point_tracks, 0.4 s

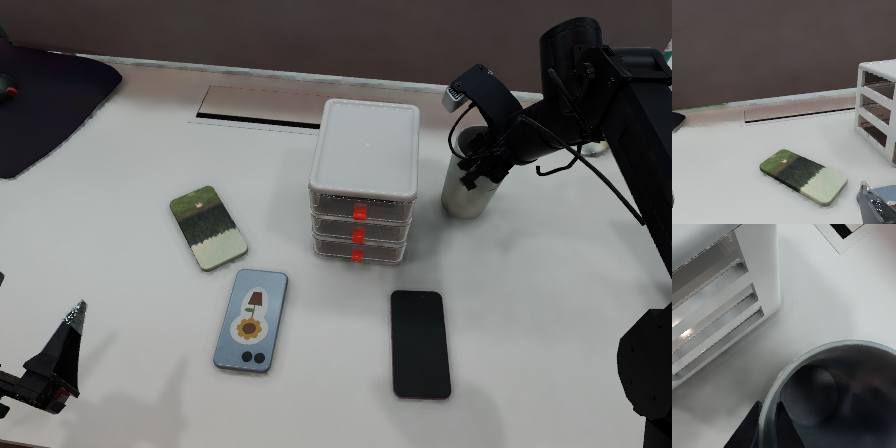R 180 -84 653, -39 16 91, 71 -57 41, 9. L -294 74 470, 32 -79 53, 95 28 -15, 87. Camera 601, 0 -59 -81
0: (536.4, 133.1, 0.544)
1: (461.8, 167.7, 0.647)
2: (474.5, 156.9, 0.659)
10: (-57.5, 423.7, 0.406)
11: (82.4, 317.1, 0.462)
12: (-11.4, 283.6, 0.478)

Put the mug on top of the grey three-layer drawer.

0: (538.4, 137.9, 0.548)
1: (456.9, 179.5, 0.642)
2: (478.7, 157.5, 0.667)
10: (-57.6, 423.7, 0.406)
11: (82.3, 317.0, 0.462)
12: (-11.4, 283.6, 0.478)
